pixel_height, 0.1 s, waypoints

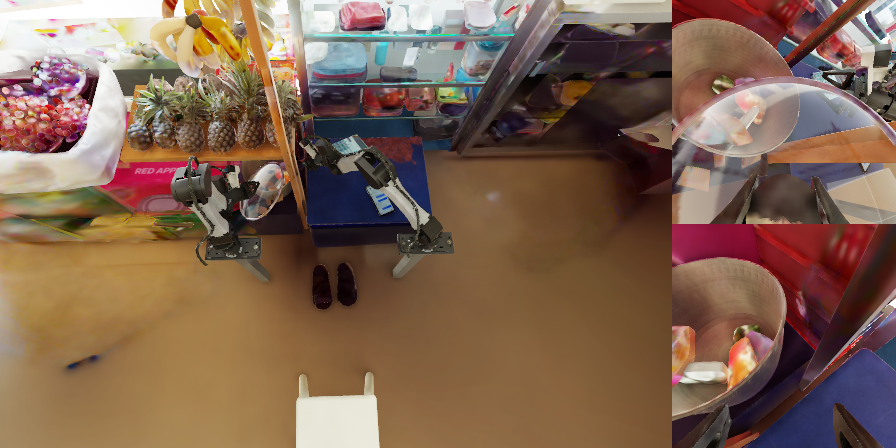R -137 1315 795, -69 56 46, 57 3 82, 70. L -342 1227 606, 50 53 68, 79 -61 -11, 40. Camera 1498, 0 94 33, 100 0 0

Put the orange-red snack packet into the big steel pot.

R314152211501502497501 L253175281511493501460
